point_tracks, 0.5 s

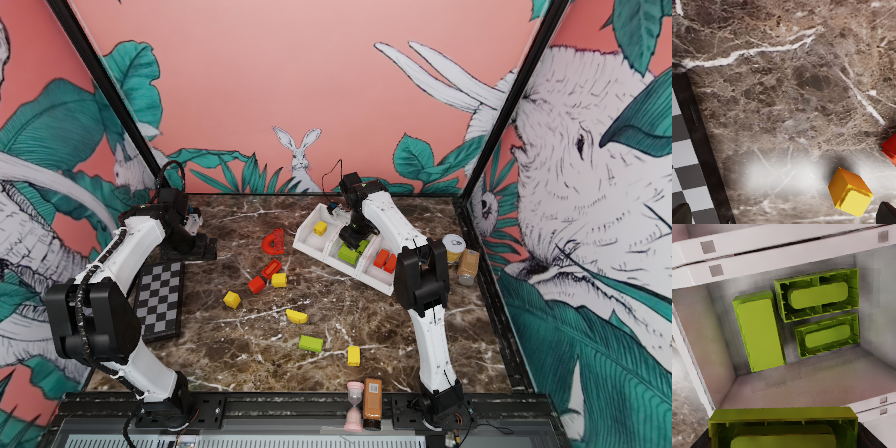R 65 50 943, -2 50 87, 66 -64 39, 62. L -391 93 868, -2 44 90, 100 -1 3, 91. Camera 887, 1 -63 -77
0: (360.7, 220.3, 0.839)
1: (348.4, 249.2, 0.927)
2: (365.5, 231.6, 0.959)
10: (178.8, 240.2, 0.760)
11: (217.5, 256.8, 0.869)
12: (177.6, 257.4, 0.866)

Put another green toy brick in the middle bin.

0: (366.5, 212.6, 0.879)
1: (357.2, 238.7, 0.969)
2: (363.6, 229.6, 0.989)
10: (178.8, 240.3, 0.760)
11: (217.4, 256.9, 0.869)
12: (177.5, 257.4, 0.866)
